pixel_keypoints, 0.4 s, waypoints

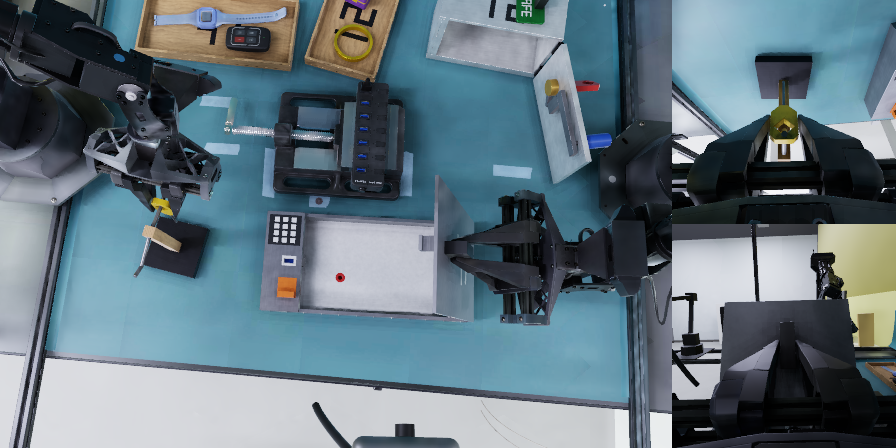R 144 30 585, -94 -12 -34, 5 -98 20, 14. L -226 -25 698, -11 57 81, 97 24 -4, 25. Camera 790, 1 -20 -98

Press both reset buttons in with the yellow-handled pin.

R715556500629560501629523499 L310374476342465489319455489
